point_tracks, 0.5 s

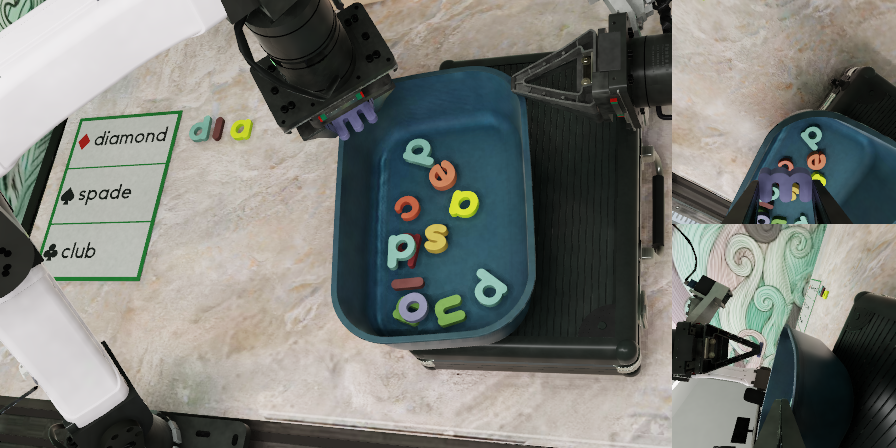R 162 -119 773, -91 3 42, 42 20 89, 0. L 12 -95 780, 28 31 91, 86 -50 -9, 36. Camera 779, -36 -43 -83
0: (677.8, 69.2, 0.722)
1: (524.4, 79.4, 0.764)
2: (529.8, 87.4, 0.782)
10: (307.3, 43.7, 0.671)
11: (378.7, 96.1, 0.777)
12: (322.0, 129.7, 0.782)

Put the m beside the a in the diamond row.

0: (677.9, 69.1, 0.722)
1: (524.5, 79.4, 0.764)
2: (529.9, 87.4, 0.782)
10: (237.2, 16.9, 0.711)
11: (320.2, 69.6, 0.813)
12: (267.9, 93.0, 0.825)
